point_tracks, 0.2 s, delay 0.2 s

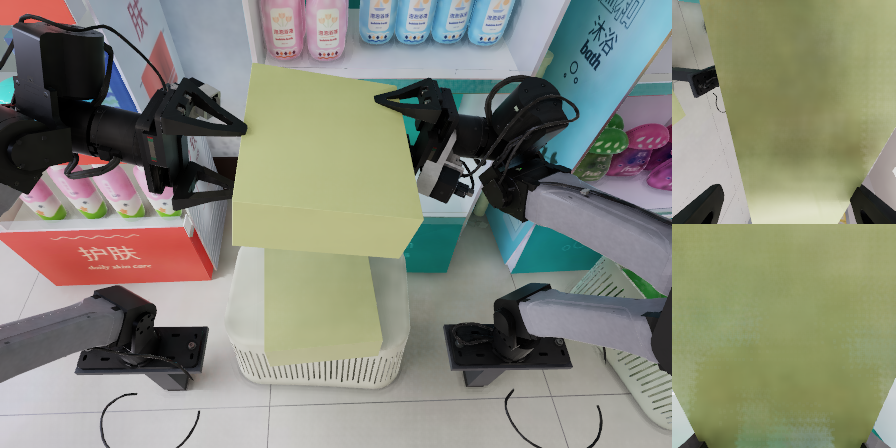R 54 -131 534, -98 -8 -16, 18 -59 -79, 69. L -117 -72 458, 97 20 11, 22 -61 -76, 91. Camera 724, 2 -59 -81
0: (461.8, 135.5, 0.553)
1: (368.8, 149.4, 0.569)
2: (386.1, 96.6, 0.499)
10: (123.6, 136.2, 0.444)
11: (234.2, 120.9, 0.415)
12: (232.1, 192.9, 0.501)

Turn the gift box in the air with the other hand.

0: (460.2, 136.7, 0.555)
1: (371.0, 140.4, 0.557)
2: (379.8, 111.1, 0.519)
10: (146.0, 128.7, 0.448)
11: (258.0, 105.0, 0.424)
12: (253.5, 178.4, 0.511)
